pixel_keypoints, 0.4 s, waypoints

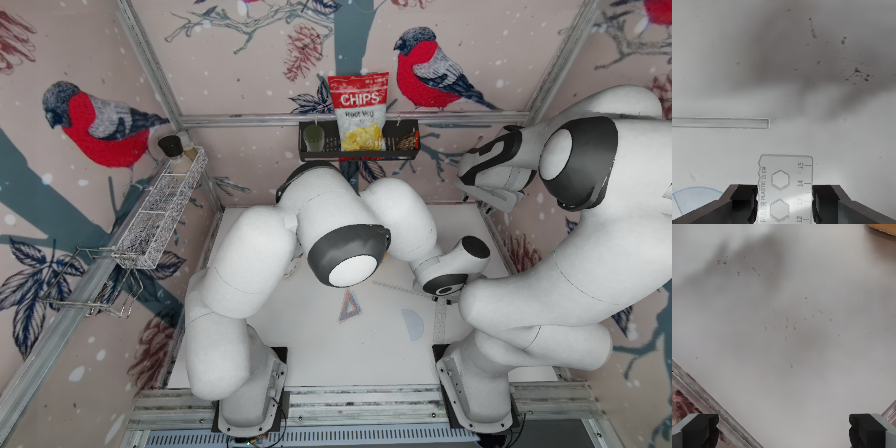R 482 -67 956, 0 65 76, -71 -53 46, 73. L 333 236 875, 1 65 76, 96 21 -18, 30. Camera 894, -1 -65 -76

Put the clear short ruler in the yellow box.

R655430500654482497627460502 L619582492613613493599608491
